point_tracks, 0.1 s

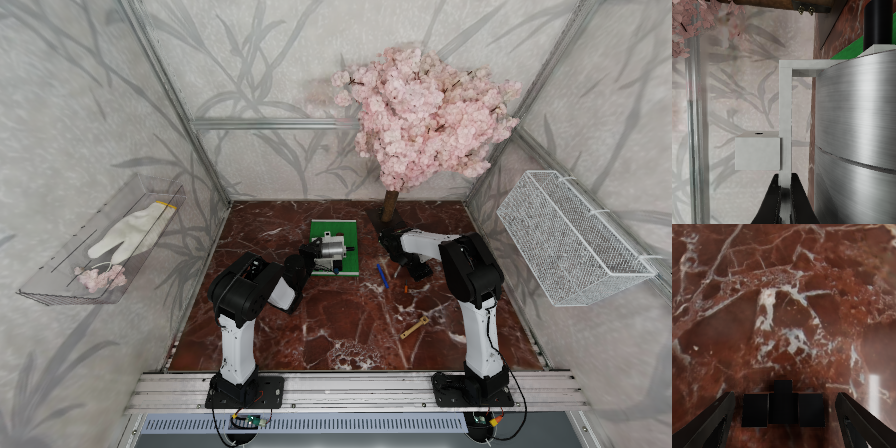R 332 157 873, 71 32 63, 23 74 -63, 73. L -59 63 837, 36 -67 65, 2 70 71, 8. Camera 797, 0 -64 -77
0: (408.3, 258.6, 0.797)
1: (419.0, 255.6, 0.902)
2: (430.5, 276.8, 0.844)
10: (304.6, 267.9, 0.759)
11: (319.8, 244.0, 0.847)
12: (319.3, 239.0, 0.827)

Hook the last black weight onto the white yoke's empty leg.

0: (408.1, 259.1, 0.798)
1: (418.5, 256.0, 0.904)
2: (430.0, 277.4, 0.845)
10: (304.6, 267.9, 0.759)
11: (319.8, 243.3, 0.844)
12: (319.4, 239.7, 0.830)
